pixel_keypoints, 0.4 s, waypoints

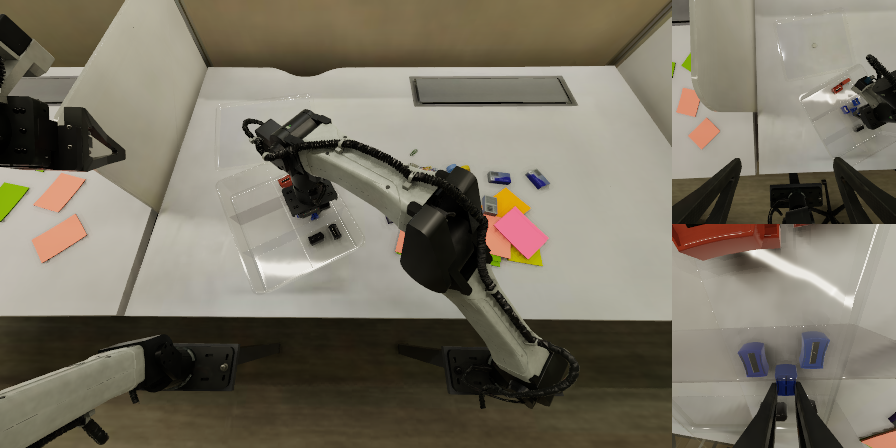R -55 -28 592, 0 41 91, 91 -38 17, 18. L -339 -95 328, 3 -5 100, 100 3 -3, 94. Camera 554, -1 -41 -91

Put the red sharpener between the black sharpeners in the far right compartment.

R473440495467488494487476499 L116342499
